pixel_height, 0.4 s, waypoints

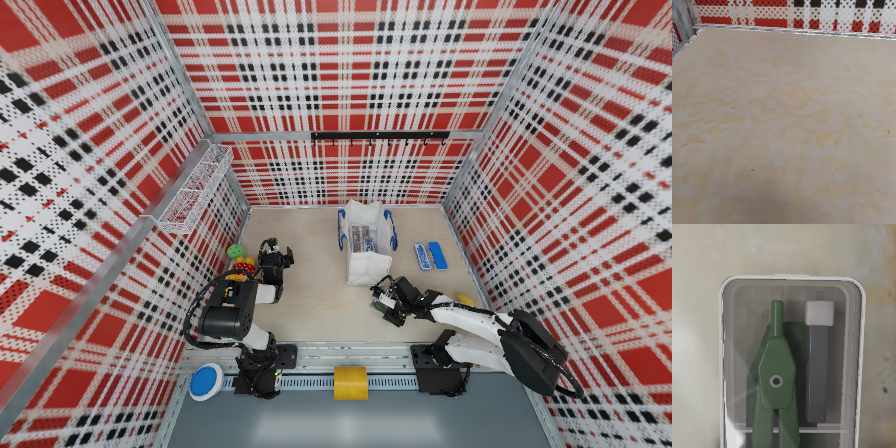R 202 874 278, -31 93 19, 52 0 86, 61. L -265 787 509, -20 32 93, 98 3 20, 91. Camera 895, -1 77 64, 100 1 0

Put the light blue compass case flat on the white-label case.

R394284194502513504501 L277251108500500500500
